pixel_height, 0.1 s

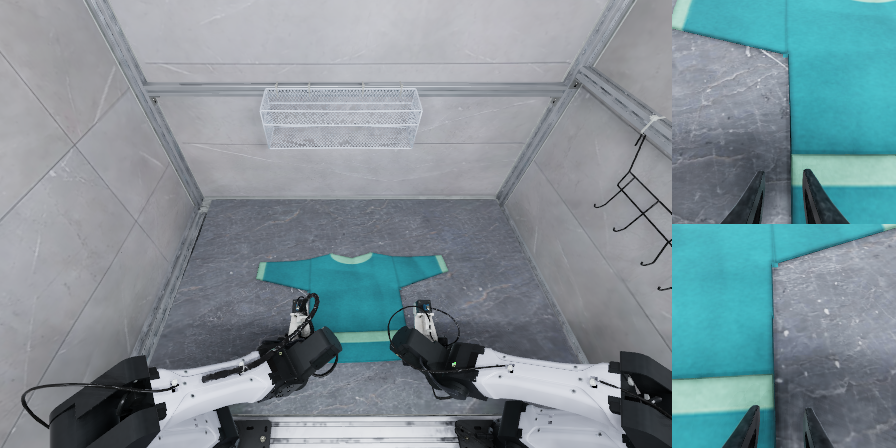R 205 756 257, 1 77 64, 100 -1 -1, 30. L -79 753 259, -1 76 65, 100 -1 2, 30. Camera 799, 0 77 64, 100 0 0

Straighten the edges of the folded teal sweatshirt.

R426321054501495500501 L291323055500503503499
